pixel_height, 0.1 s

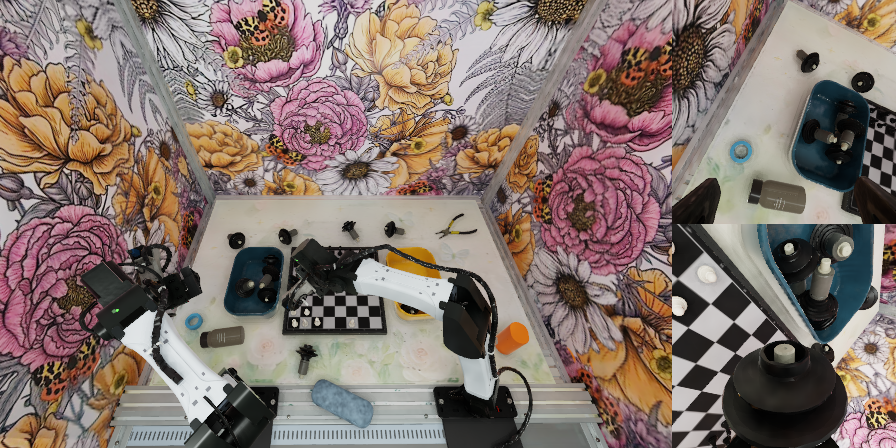R -81 735 422, -42 78 46, -65 -61 45, 27. L -375 632 334, -9 72 69, 91 -22 35, 92. Camera 887, 1 77 64, 100 -1 0

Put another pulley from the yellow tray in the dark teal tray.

R289279149510475495473 L178285255500500500500
